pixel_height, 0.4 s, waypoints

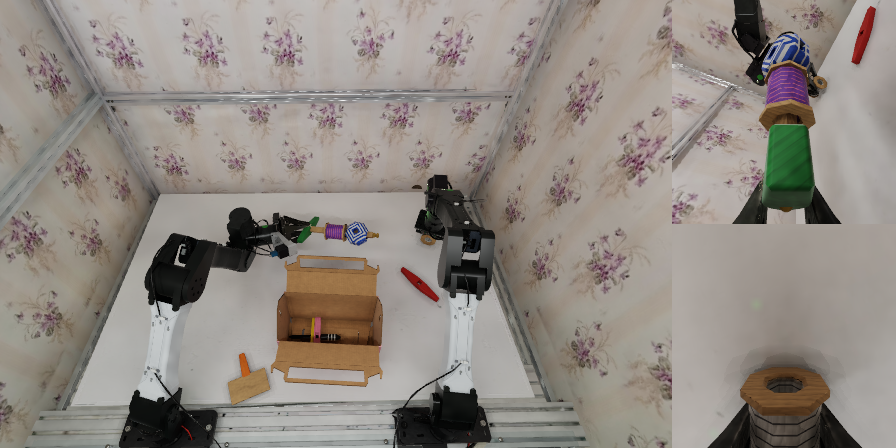R 315 860 689, 13 95 29, 92 0 -40, 41. L -80 753 617, 98 -2 19, 8 93 -36, 26. Camera 885, 1 76 65, 100 -1 0

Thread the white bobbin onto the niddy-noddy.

R431231040500500500459 L308230130510503499474
